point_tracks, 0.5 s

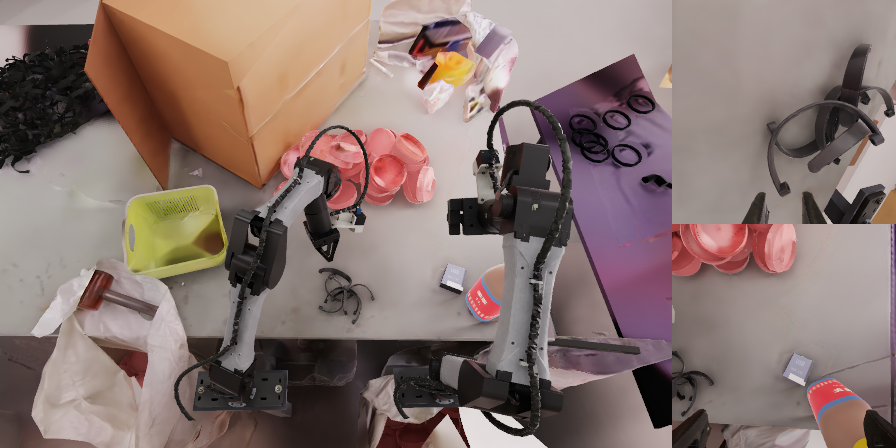R 268 -14 748, 0 1 100, 100 -5 0, 93. L -21 79 983, 19 82 55, 34 47 -81, 22. Camera 974, -2 -48 -88
0: (501.7, 215.0, 0.628)
1: (445.6, 218.2, 0.748)
2: (504.1, 215.5, 0.748)
10: (317.7, 215.9, 0.918)
11: (330.5, 259.5, 0.966)
12: (325.2, 250.6, 1.000)

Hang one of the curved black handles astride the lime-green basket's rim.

10: (311.5, 224.6, 0.957)
11: (330.8, 264.8, 0.999)
12: (326.3, 257.2, 1.034)
